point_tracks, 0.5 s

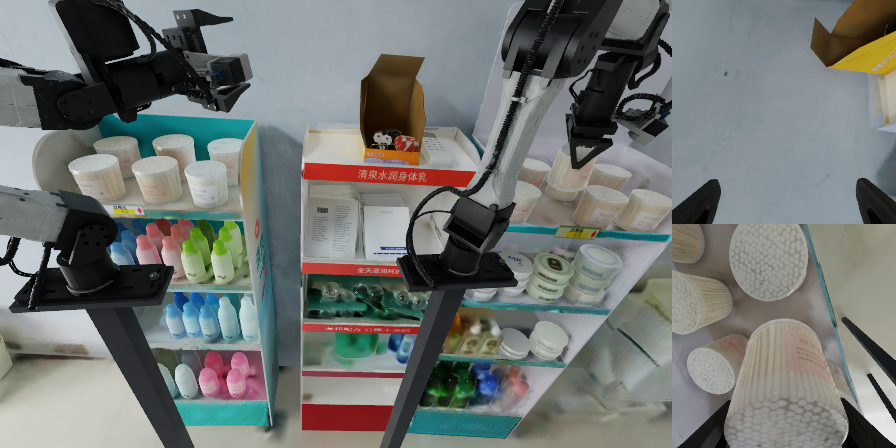R 510 -149 687, 13 72 68, -38 67 -64, 69. L -166 -276 529, 66 -51 54, 11 78 61, 93. Camera 408, 6 -82 -57
0: (600.4, 98.4, 0.605)
1: (574.5, 143.2, 0.715)
2: (578.5, 165.7, 0.659)
10: (164.5, 74.3, 0.464)
11: (244.1, 90.8, 0.564)
12: (223.3, 14.2, 0.494)

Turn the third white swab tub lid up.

0: (592.6, 53.2, 0.525)
1: (578.3, 94.7, 0.634)
2: (577.0, 124.8, 0.604)
10: (164.5, 74.3, 0.464)
11: (244.2, 91.1, 0.564)
12: (223.3, 13.8, 0.494)
